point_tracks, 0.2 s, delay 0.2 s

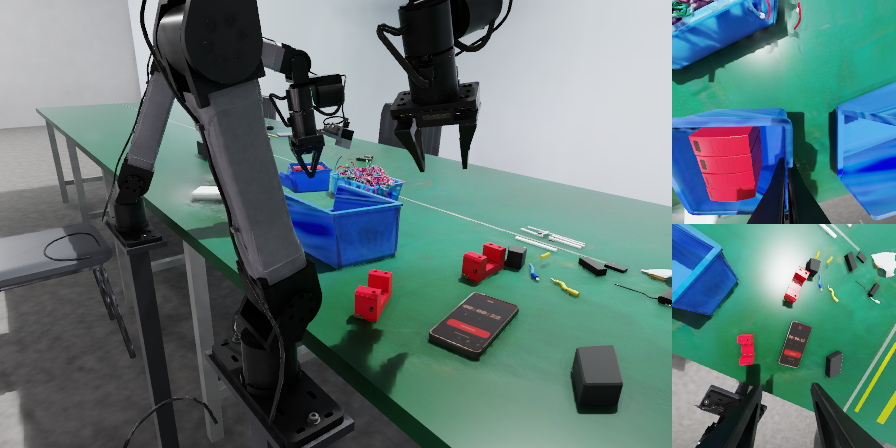R 142 -86 601, 24 82 52, 92 -2 -39, 53. L -61 -122 1070, 13 94 31, 27 27 -92, 4. Camera 361, 0 -94 -35
0: (431.7, 69.4, 0.539)
1: (416.0, 161.5, 0.615)
2: (471.3, 157.5, 0.587)
10: (302.7, 120.8, 1.032)
11: (311.5, 173.1, 1.059)
12: (309.3, 171.5, 1.080)

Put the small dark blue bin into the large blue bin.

0: (417.9, 90.6, 0.562)
1: (403.1, 183.5, 0.622)
2: (455.4, 171.9, 0.617)
10: (305.7, 90.7, 0.953)
11: (319.6, 146.8, 0.985)
12: (316.2, 146.0, 1.003)
